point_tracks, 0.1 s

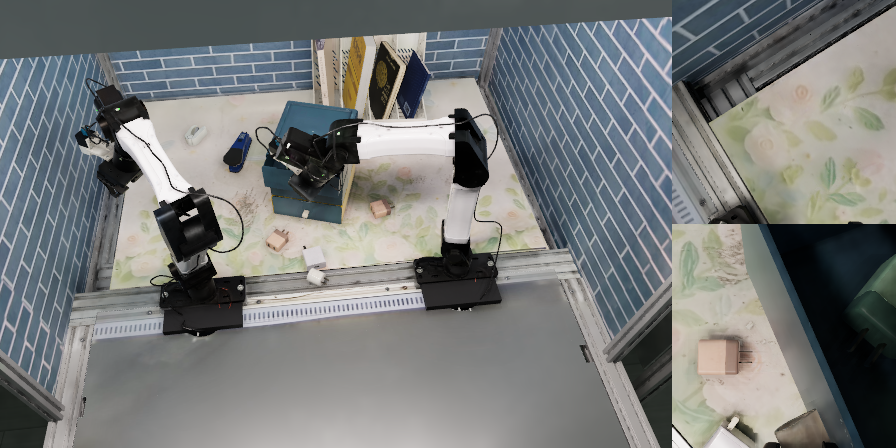R -77 -91 1265, -34 18 93, 58 -74 35, 21. L -465 -88 1195, -39 48 79, 42 -67 61, 57. Camera 1150, 0 -61 -79
0: (318.5, 171.0, 1.154)
1: (297.4, 191.0, 1.258)
2: (307.9, 178.5, 1.272)
10: (128.9, 152.3, 1.100)
11: (135.3, 173.2, 1.218)
12: (112.0, 195.2, 1.171)

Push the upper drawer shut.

0: (322.6, 157.7, 1.164)
1: (299.3, 178.1, 1.266)
2: (309.4, 165.9, 1.281)
10: (128.9, 152.2, 1.100)
11: (135.2, 173.2, 1.218)
12: (111.9, 195.1, 1.171)
